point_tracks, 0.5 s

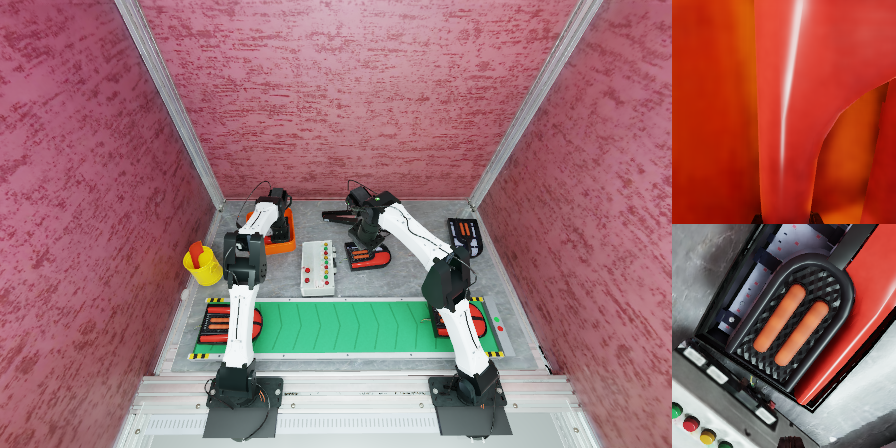R 86 78 917, -11 52 85, 71 64 -30, 0. L -211 60 1082, -2 49 87, -10 -87 49, 18. Camera 892, 1 -64 -77
0: (369.0, 229.0, 0.816)
1: (359.2, 245.0, 0.920)
2: (363.6, 248.9, 0.914)
10: (278.1, 224.3, 0.977)
11: (283.2, 234.8, 1.091)
12: (283.2, 243.5, 1.072)

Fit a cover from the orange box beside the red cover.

0: (368.9, 229.0, 0.816)
1: (359.2, 245.0, 0.920)
2: (363.5, 248.9, 0.914)
10: (275.7, 217.2, 0.933)
11: (281.2, 231.6, 1.041)
12: (281.2, 236.2, 1.031)
